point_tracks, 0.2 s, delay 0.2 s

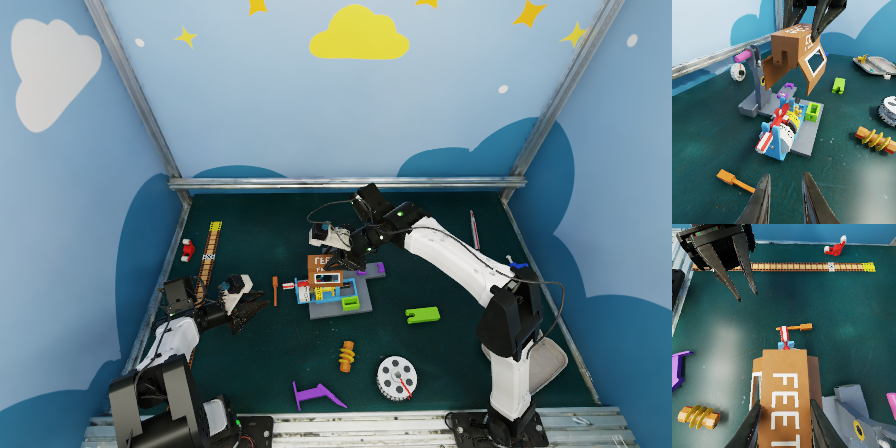R -18 89 818, -71 45 54, -3 -79 61, 35. L -181 182 828, 82 -20 54, 51 68 -52, 23. Camera 906, 2 -63 -78
0: (366.1, 239.8, 0.753)
1: (328.6, 270.7, 0.801)
2: (328.2, 251.3, 0.835)
10: (212.0, 315.7, 0.763)
11: (265.4, 305.8, 0.816)
12: (258.3, 291.7, 0.839)

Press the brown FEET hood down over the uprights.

0: (345.4, 238.3, 0.783)
1: (309.9, 264.9, 0.834)
2: (309.1, 258.0, 0.846)
10: (211.9, 315.6, 0.763)
11: (265.4, 305.7, 0.816)
12: (258.3, 291.7, 0.839)
